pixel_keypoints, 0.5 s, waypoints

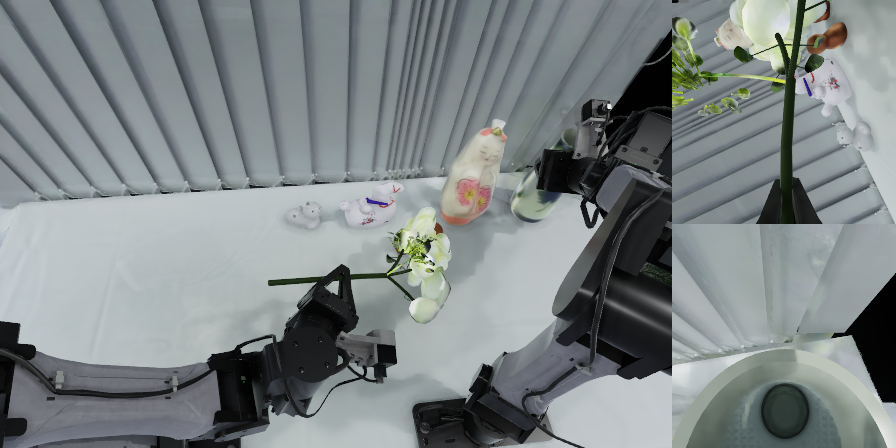R 400 -104 745, 6 -29 95, 100 9 -3, 66. L 8 74 596, 35 -66 66, -43 51 75, 7. Camera 688, 0 -57 -82

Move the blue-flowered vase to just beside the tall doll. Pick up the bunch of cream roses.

R755432502708414501734417502 L473678484504570473509561481
